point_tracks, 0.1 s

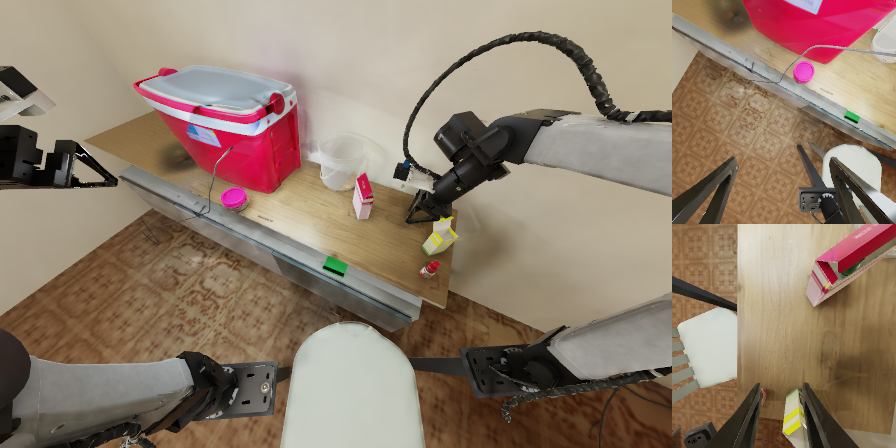R 192 -24 478, -42 48 77, 40 -66 64, 41. L -402 -66 289, -5 12 99, 100 -3 5, 93. Camera 511, 3 -58 -81
0: (454.3, 184.0, 0.386)
1: (409.9, 222.4, 0.459)
2: (413.3, 207.2, 0.498)
10: (-102.4, 134.4, 0.170)
11: (113.6, 180.2, 0.292)
12: (34.7, 181.7, 0.286)

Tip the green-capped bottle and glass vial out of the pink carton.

0: (446.3, 169.7, 0.399)
1: (399.9, 207.4, 0.461)
2: (400.8, 192.6, 0.502)
10: (-102.7, 134.3, 0.170)
11: (113.5, 180.2, 0.291)
12: (34.6, 181.6, 0.286)
